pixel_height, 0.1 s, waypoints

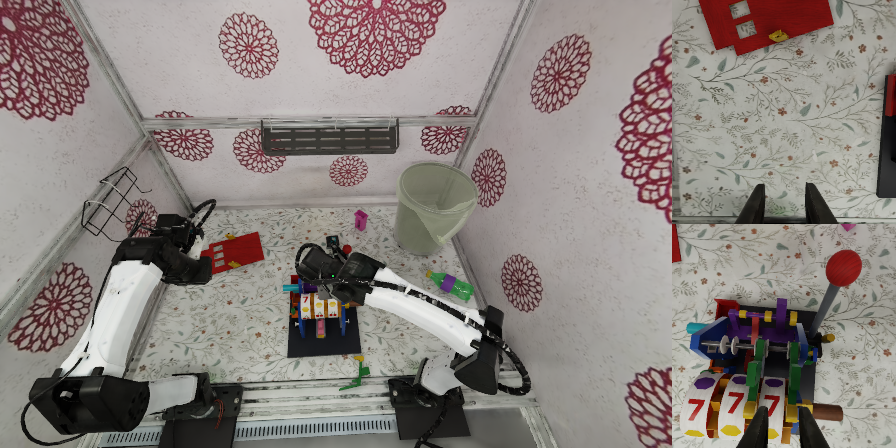R 4 640 349, -6 85 53, 99 -2 15, 21. L -364 651 368, 0 95 31, 100 -1 4, 25. Camera 884, 0 76 65, 100 0 0

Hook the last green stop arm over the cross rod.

R340295244491469489501 L204277232500500500499
